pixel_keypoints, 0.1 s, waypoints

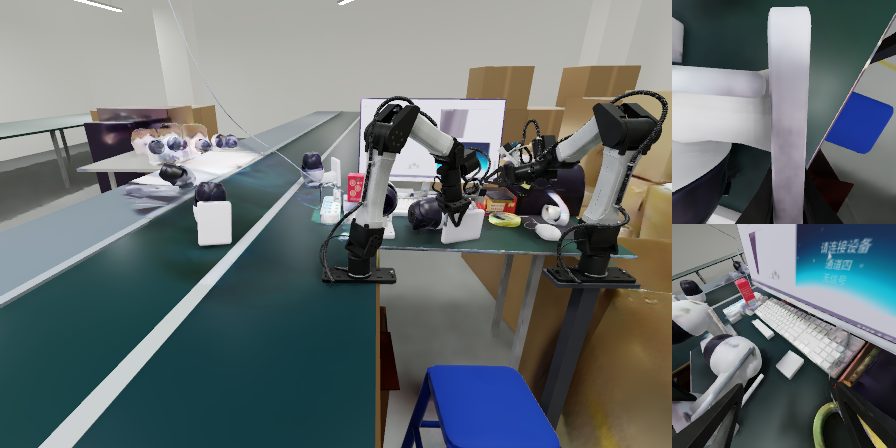R 553 -155 1260, -72 14 68, 68 -7 73, 93. L 382 -6 1142, 24 84 48, 32 40 -86, 18. Camera 489, 0 -93 -37

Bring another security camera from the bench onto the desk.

R691423500648434497661435503 L615448500621499507616496493
